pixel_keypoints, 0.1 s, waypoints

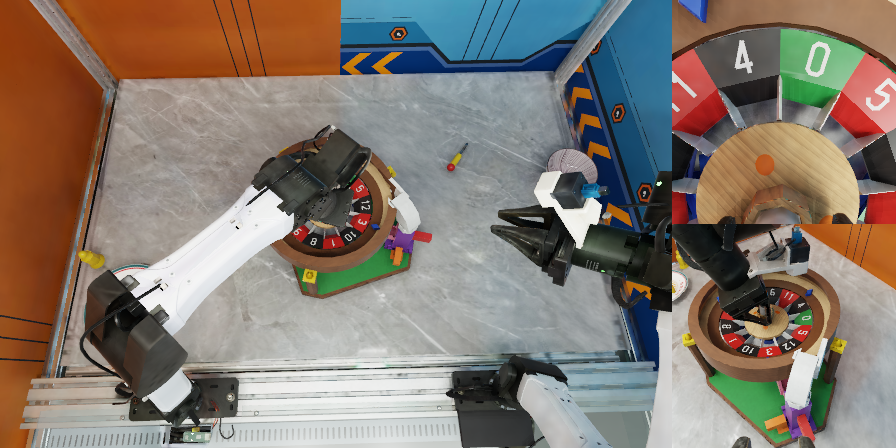R 229 -1 538, -77 -27 58, 52 -79 33, 20. L -17 -38 736, 11 0 99, 96 27 -11, 42. Camera 837, 0 -36 -93

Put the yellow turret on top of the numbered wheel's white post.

R770539502661519499673480502 L478467461504478468473466467
